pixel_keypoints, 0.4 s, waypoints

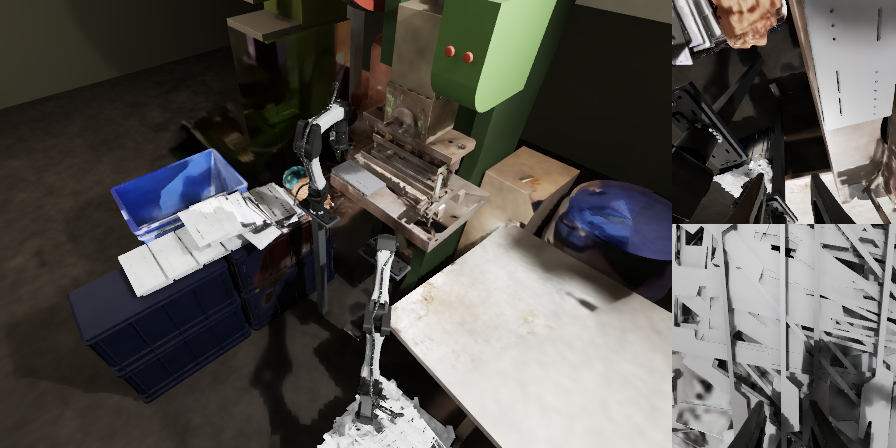R 167 749 1438, 30 74 60, -58 64 -50, 31. L 29 -302 1662, 5 74 67, 91 -30 27, 34. Camera 1170, 0 -70 -71

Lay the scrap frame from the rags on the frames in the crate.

R535762449547776451538798444 L505366500513399501500405499
